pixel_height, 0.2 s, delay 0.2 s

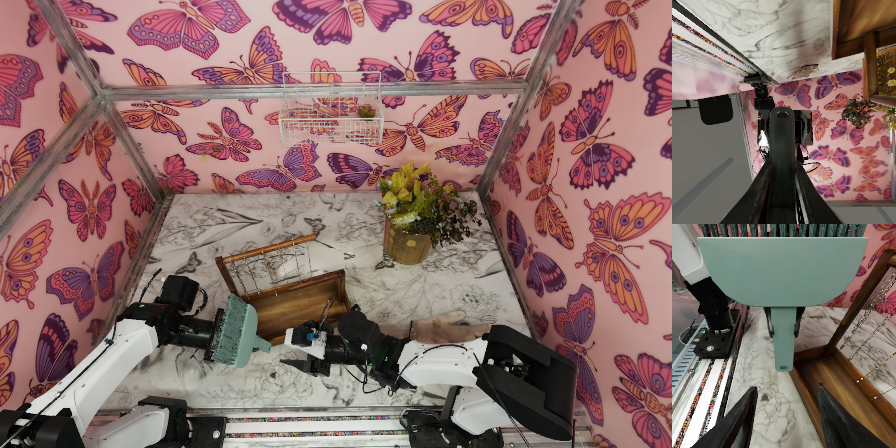R -110 733 259, -95 29 14, 10 -15 98, 57. L -182 707 260, 94 33 -5, 11 -15 98, 23. Camera 885, -1 77 63, 100 1 0

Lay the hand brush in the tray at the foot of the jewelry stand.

R288346156501500502499 L254341182500500500477
